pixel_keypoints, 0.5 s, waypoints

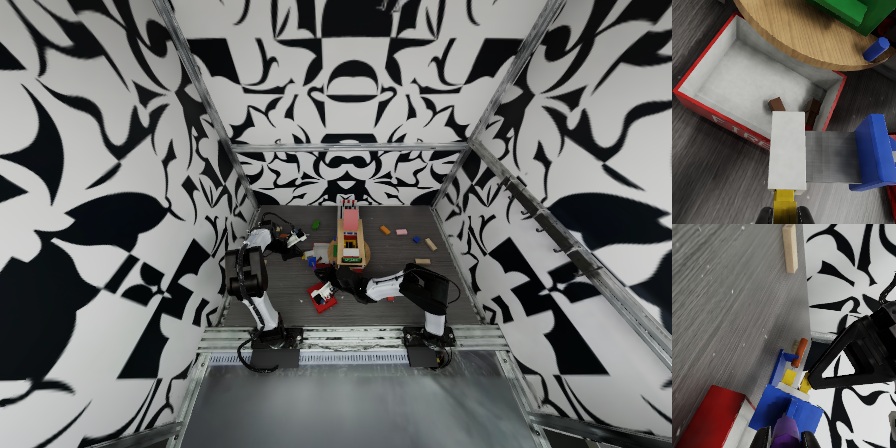R -83 219 843, -82 -14 56, -33 -68 -66, 14. L -171 143 909, 68 37 63, 39 55 -74, 10. Camera 904, 1 -62 -78

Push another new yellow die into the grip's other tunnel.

R503587495481576487479573498 L444533505467545509466542497
